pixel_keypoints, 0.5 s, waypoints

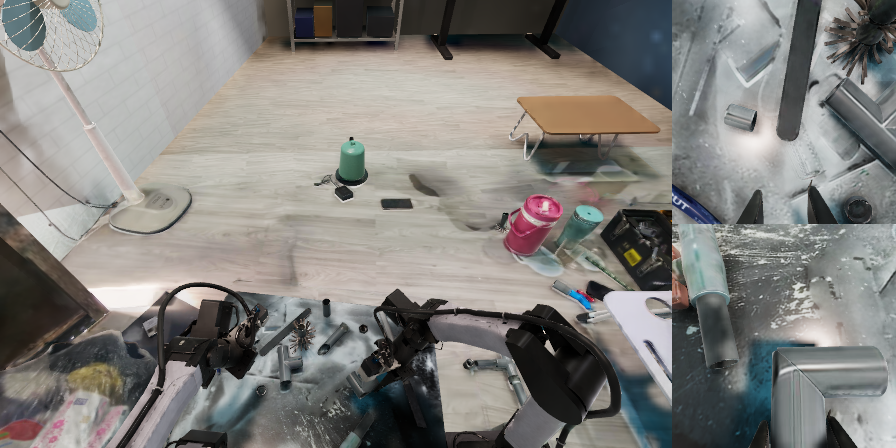R 89 373 755, -59 77 25, -55 -60 58, 29. L -210 308 768, 20 34 92, 83 43 -35, 22. Camera 848, 0 -68 -73

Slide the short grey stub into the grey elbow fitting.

R569683500540741511535729489 L397681506424680518403677503
